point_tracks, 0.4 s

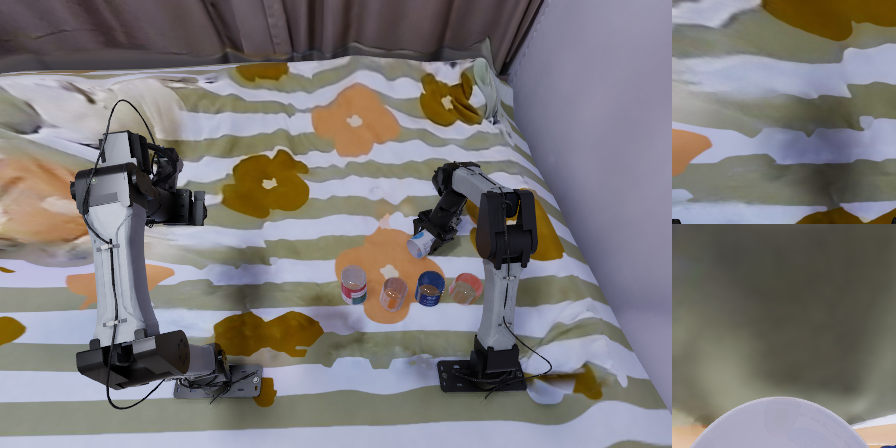R 255 60 1020, -32 76 57, 59 63 -51, 59. L -322 -23 736, 0 12 99, 100 -1 0, 92. Camera 899, 0 -55 -83
0: (444.4, 212.5, 0.951)
1: (414.5, 235.8, 1.040)
2: (434.0, 253.8, 1.000)
10: (151.8, 203.0, 0.616)
11: (208.6, 213.0, 0.736)
12: (155.0, 213.4, 0.736)

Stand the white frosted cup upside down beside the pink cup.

0: (477.9, 207.9, 0.855)
1: (439.8, 225.4, 0.955)
2: (462.3, 242.9, 0.943)
10: (151.7, 203.0, 0.616)
11: (208.6, 212.9, 0.735)
12: (154.9, 213.3, 0.735)
